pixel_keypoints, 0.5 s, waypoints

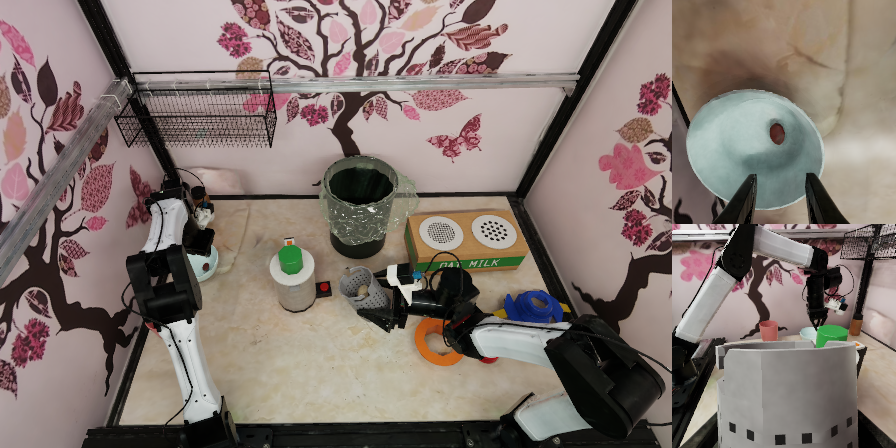R 62 152 765, -99 -11 13, 16 -74 65, 76. L -380 79 1006, -4 53 85, 98 17 -6, 36. Camera 905, -1 -65 -76

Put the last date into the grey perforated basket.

R585617500527623518530589483 L352512504375549502355543502
